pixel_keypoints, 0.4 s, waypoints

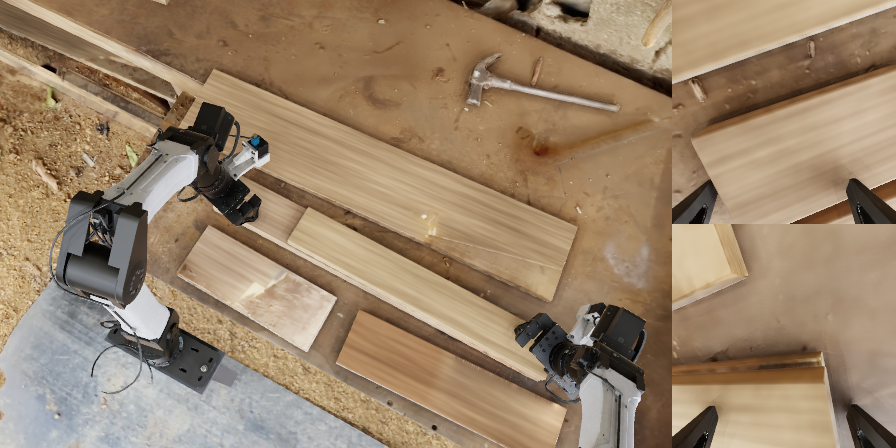R 360 222 1099, -17 1 98, 68 73 11, 95. L -190 -43 1182, 22 31 92, 70 61 -37, 95. Camera 1144, 0 -31 -95

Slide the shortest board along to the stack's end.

R723699514663644506701709514 L386446509432512499397460508
